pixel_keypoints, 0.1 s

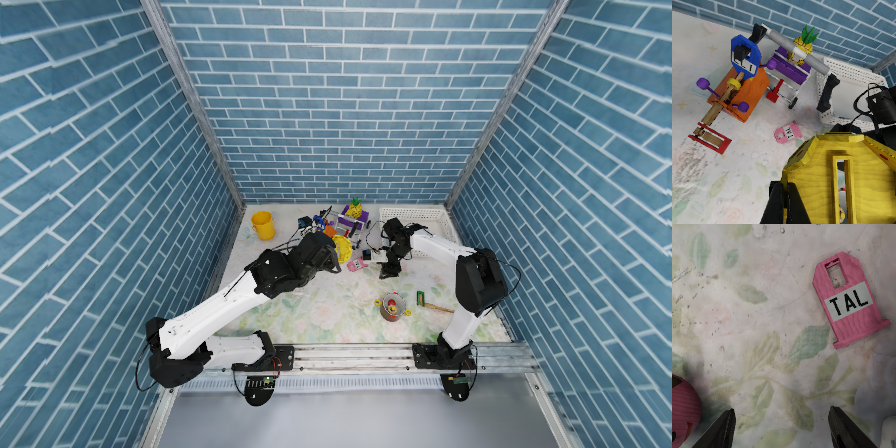R 182 186 884, -34 64 69, 2 -73 69, 66. L -37 82 660, 25 -16 95, 93 -22 -28, 4. Camera 864, 1 -65 -76

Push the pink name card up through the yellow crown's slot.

R554534543543575530535546533 L473561500490540502485542498
